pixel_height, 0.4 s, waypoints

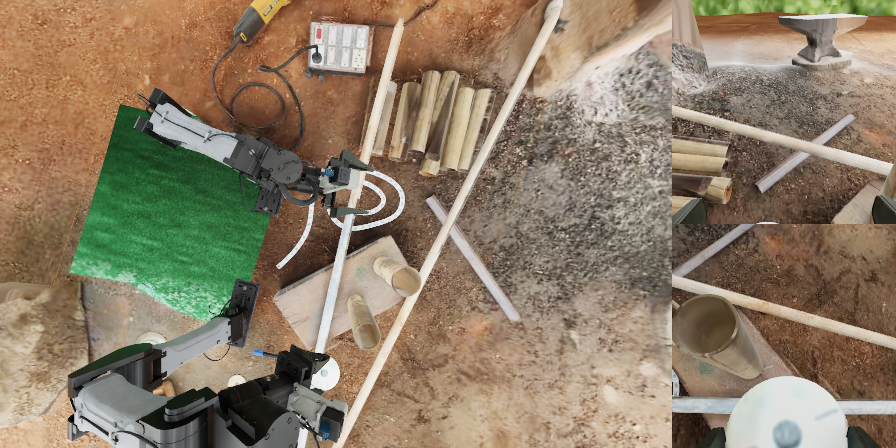R -27 504 -266, 65 75 -13, -19 0 -98, 64. L 68 552 100, 98 14 -15, -15 1 -99, 92. Camera 957, 0 100 5, 100 0 0

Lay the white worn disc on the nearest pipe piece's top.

R336355463500489496495 L366191405500500500501
